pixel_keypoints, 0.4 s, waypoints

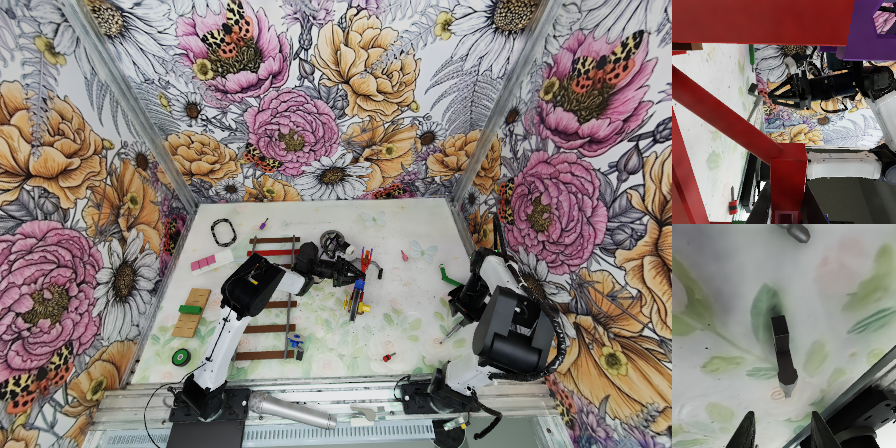R 370 283 817, -6 78 62, 52 55 -65, 35. L 82 170 874, 97 18 -15, 0 -63 -77, 16. Camera 885, 0 -63 -77

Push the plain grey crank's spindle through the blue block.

R636616532617643525628660533 L489568501526578510525582495
